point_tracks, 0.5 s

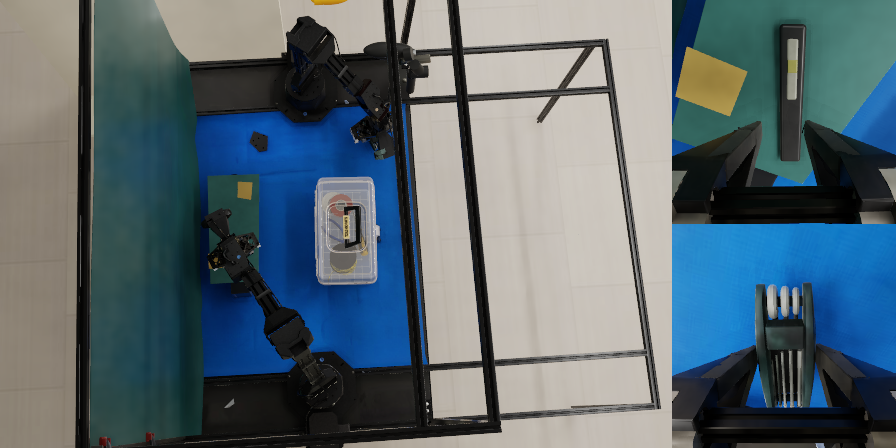R 117 -283 2638, -3 20 98, -93 36 -11, 42. L -295 90 2469, -4 14 99, 88 -47 10, 30. Camera 2556, 0 -22 -98
0: (376.2, 122.1, 2.521)
1: (382.1, 130.8, 2.642)
2: (364.0, 137.6, 2.635)
10: (232.9, 249.9, 2.350)
11: (243.8, 250.4, 2.472)
12: (228.7, 258.4, 2.467)

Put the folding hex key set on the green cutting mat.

0: (376.9, 121.7, 2.514)
1: (377.6, 133.4, 2.632)
2: (371.7, 135.6, 2.630)
10: (233.1, 248.9, 2.345)
11: (243.7, 248.8, 2.466)
12: (228.4, 256.9, 2.461)
